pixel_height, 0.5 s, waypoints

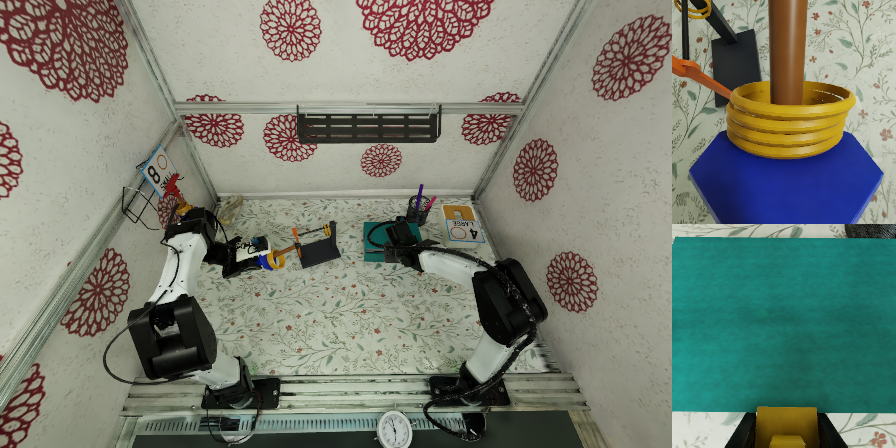R 206 795 537, 3 79 61, 100 0 -4, 34. L -230 690 424, 56 79 24, 18 17 -97, 19. Camera 885, 0 77 64, 100 0 0

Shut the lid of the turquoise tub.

R395257067497501500496 L256264195500500500481
